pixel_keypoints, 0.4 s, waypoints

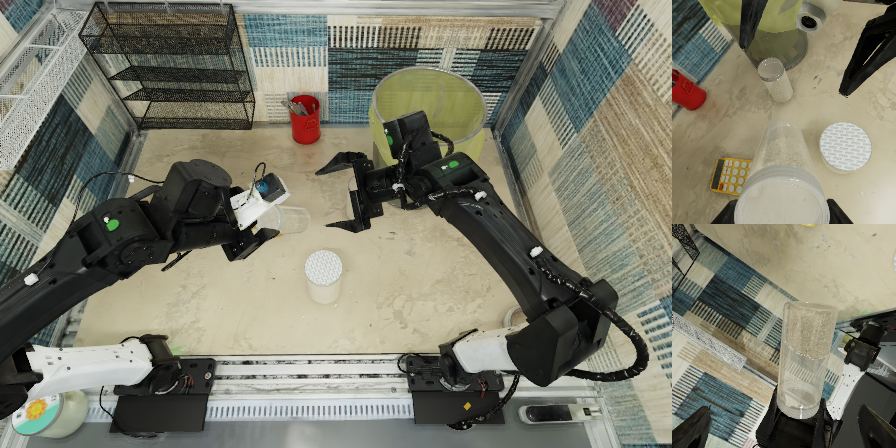R -15 -47 666, -86 17 48, 20 98 1, 94. L -125 -7 640, 50 -9 86, 50 84 -20, 55. Camera 842, 1 -52 -85

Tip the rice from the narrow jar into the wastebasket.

R551439499483415495496509494 L371499472433493476424468462
